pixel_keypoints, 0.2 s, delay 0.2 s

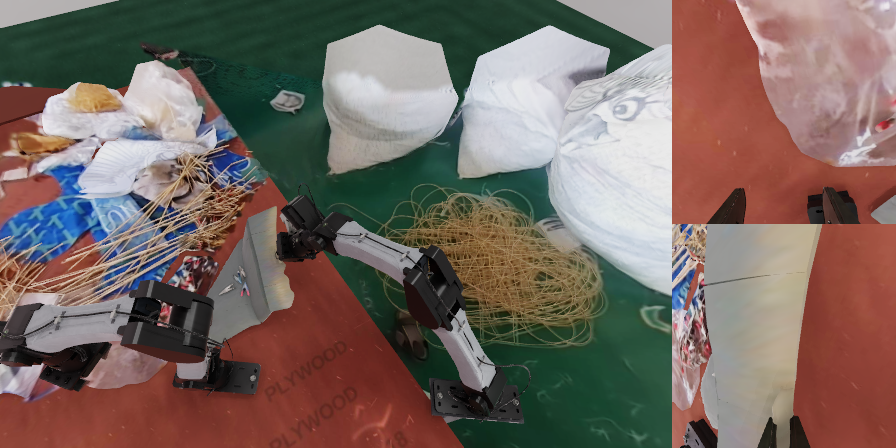R -148 83 940, -62 33 71, 77 9 63, 9. L -515 305 749, -14 56 81, 31 -76 58, 49. Camera 940, 2 -56 -83

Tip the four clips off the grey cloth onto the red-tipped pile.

R443520442414542447421542442 L232691500271689502246740498
